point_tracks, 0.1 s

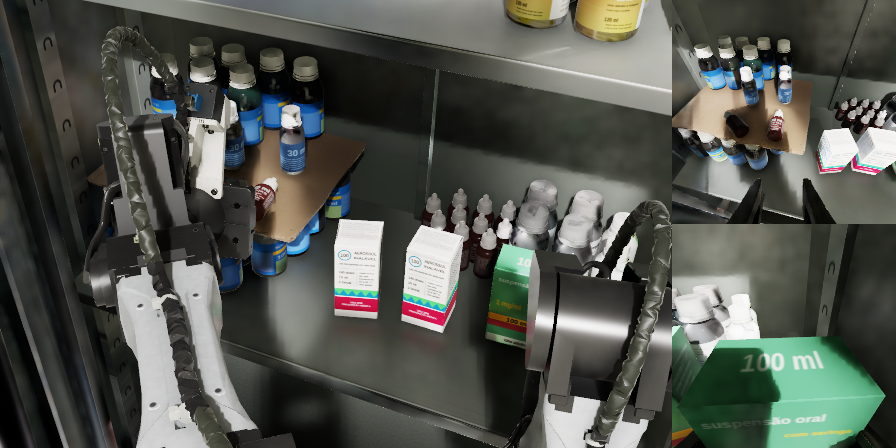R 294 131 876, 61 -40 69, 79 38 -48, 79. L -106 -29 807, 19 -27 94, 98 12 -17, 30. Camera 709, 0 -79 -62
0: (569.1, 412.8, 0.793)
1: (573.1, 328.7, 0.899)
2: (662.9, 371.0, 0.852)
10: (180.2, 228.2, 0.693)
11: (251.1, 197.1, 0.802)
12: (201.5, 191.0, 0.811)

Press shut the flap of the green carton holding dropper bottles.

0: (568.7, 414.0, 0.793)
1: (566.4, 327.4, 0.903)
2: (669.5, 375.9, 0.849)
10: (180.2, 228.2, 0.693)
11: (250.8, 197.0, 0.802)
12: (201.8, 191.0, 0.811)
